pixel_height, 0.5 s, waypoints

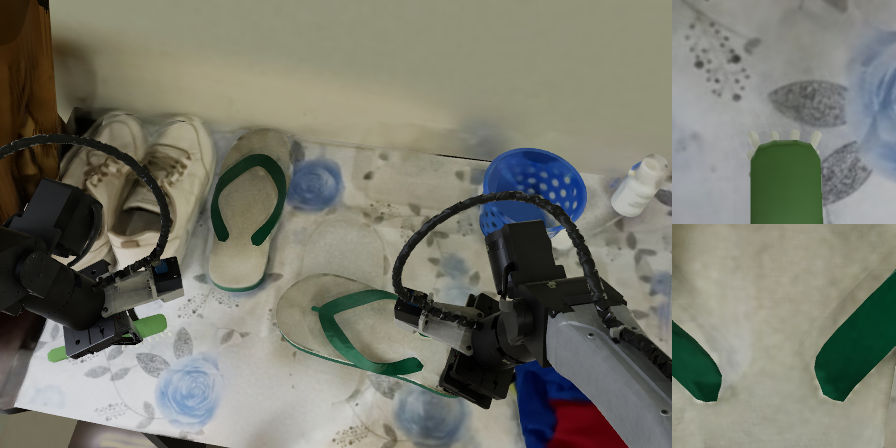R 144 743 261, -30 94 15, 38 -2 92, 73. L -254 746 300, 31 95 7, 32 -3 -95, 25. Camera 799, 0 85 52, 100 0 0

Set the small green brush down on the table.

R519396097507524505459 L192318076502486501475
